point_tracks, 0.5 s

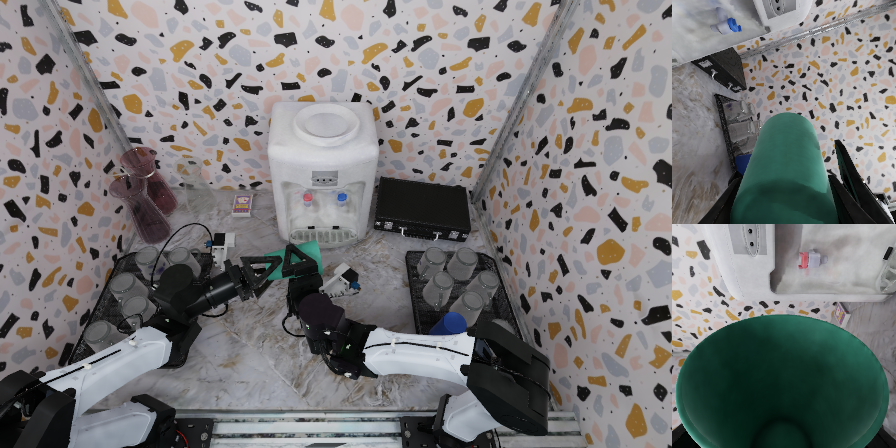R -88 88 732, -37 -68 64, -2 69 72, 98. L -128 90 730, 85 -40 32, 12 -45 -88, 62. Camera 872, 4 -65 -76
0: (312.9, 312.1, 0.656)
1: (292.8, 247.3, 0.690)
2: (296.7, 280.7, 0.775)
10: (221.7, 292.8, 0.691)
11: (275.1, 259.4, 0.694)
12: (276.5, 272.7, 0.766)

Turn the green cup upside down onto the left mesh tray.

0: (323.7, 338.4, 0.620)
1: (303.7, 268.1, 0.655)
2: (306.8, 300.9, 0.741)
10: (186.8, 283.5, 0.676)
11: (242.2, 250.6, 0.727)
12: (236.2, 263.5, 0.776)
